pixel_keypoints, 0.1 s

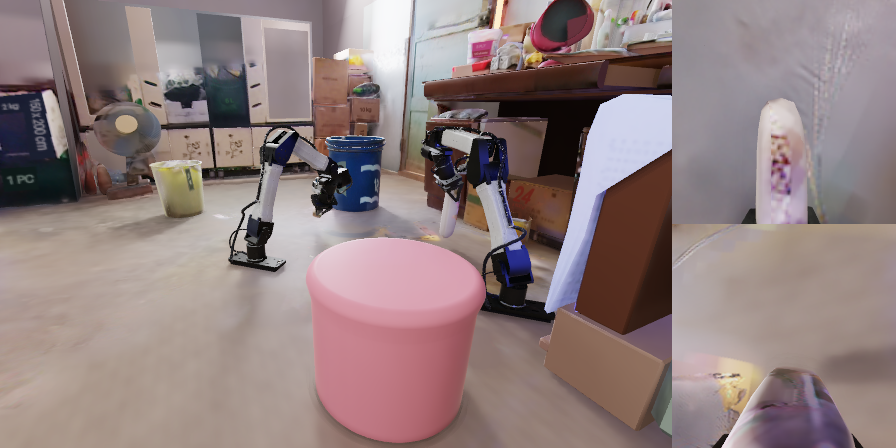R 437 -106 1249, 41 77 48, 15 46 -87, 49. L -72 -50 1462, -28 62 73, 89 -12 44, 19. Camera 512, 0 -95 -32

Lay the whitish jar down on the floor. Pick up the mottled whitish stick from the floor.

R609410488617447478620451508 L490450494486477492482479498
